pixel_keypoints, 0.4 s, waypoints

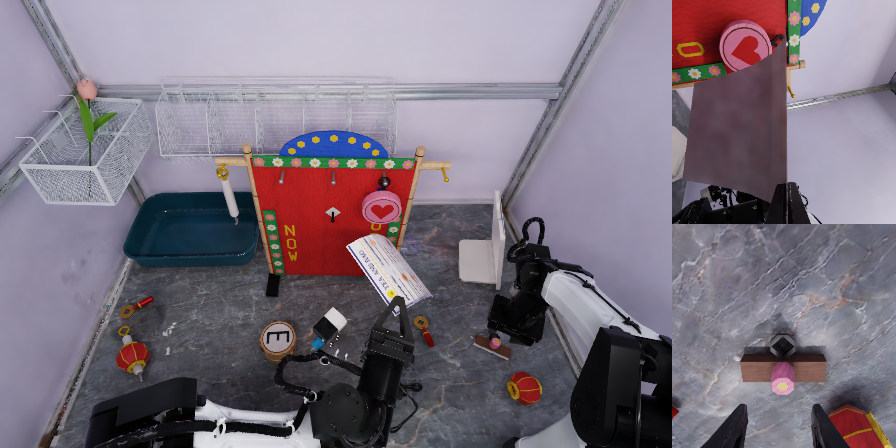R 371 245 790, -1 63 77, 88 38 -30, 40. L 98 128 560, 31 -83 46, 5 -47 -88, 1. Camera 817, 2 -67 -75

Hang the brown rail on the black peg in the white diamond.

R678645545643668539671688538 L543737500563618504560622496
